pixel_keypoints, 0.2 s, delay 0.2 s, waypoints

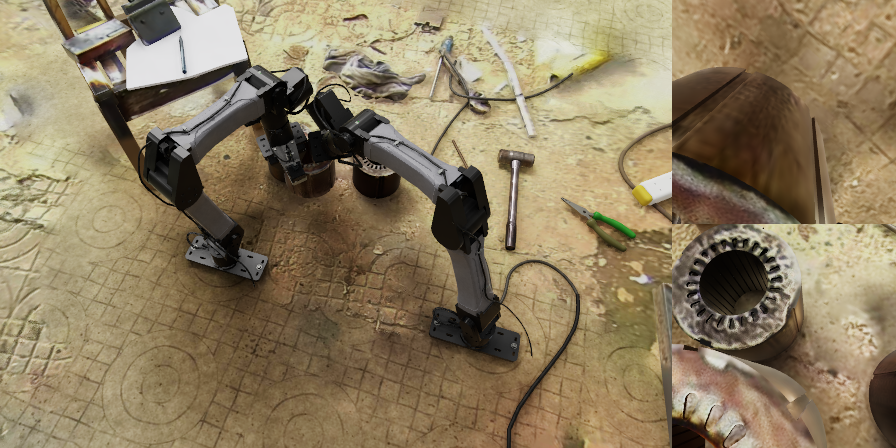R -27 -181 1188, -25 -6 97, 95 -19 23, 40. L -107 -139 1180, 16 55 82, -91 40 -9, 38. Camera 1135, 0 -52 -86

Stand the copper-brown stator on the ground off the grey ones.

R505386497488380499496379491 L440380509452433510460427507
